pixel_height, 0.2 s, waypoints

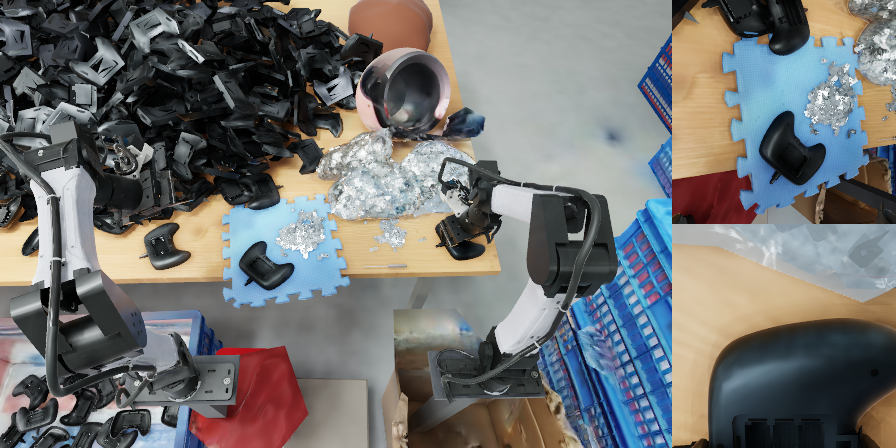R 310 867 538, -10 97 24, 92 0 38, 64. L -309 648 469, 45 79 41, 86 -50 3, 84. Camera 886, 1 84 55, 100 -1 0

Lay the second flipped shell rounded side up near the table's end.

R456237015498502501459 L172203238500499500499
